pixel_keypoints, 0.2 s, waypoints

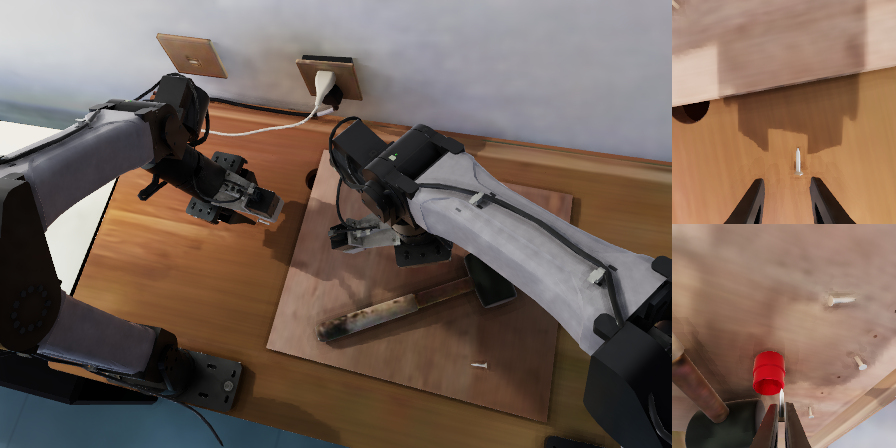R 125 18 659, 29 23 93, -10 -96 27, 7. L -130 -23 742, 52 37 77, -39 91 -17, 35. Camera 709, -11 -32 -94

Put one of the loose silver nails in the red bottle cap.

R582492489598536488595516486 L359425495411501490425458490
